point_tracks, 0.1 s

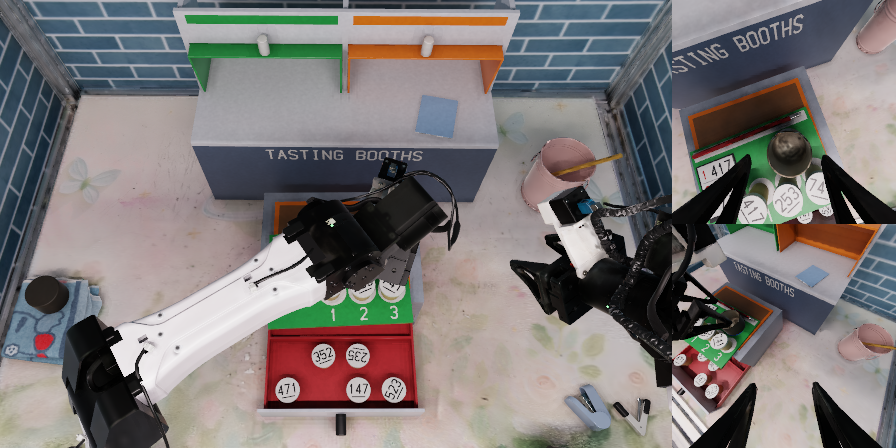R 253 39 657, -43 -28 86, 82 -51 25, 57. L 54 27 734, 16 -5 99, 94 30 -14, 73. Camera 867, -1 -45 -89
0: (622.0, 291.6, 0.554)
1: (513.6, 271.1, 0.647)
2: (558.3, 239.1, 0.667)
10: (365.8, 251.6, 0.616)
11: (405.9, 253.0, 0.728)
12: (343.4, 232.8, 0.740)

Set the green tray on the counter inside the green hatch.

0: (621.9, 291.5, 0.554)
1: (513.4, 271.1, 0.647)
2: (558.4, 239.0, 0.667)
10: (373.7, 257.8, 0.602)
11: (413.9, 252.2, 0.714)
12: (353.6, 221.3, 0.722)
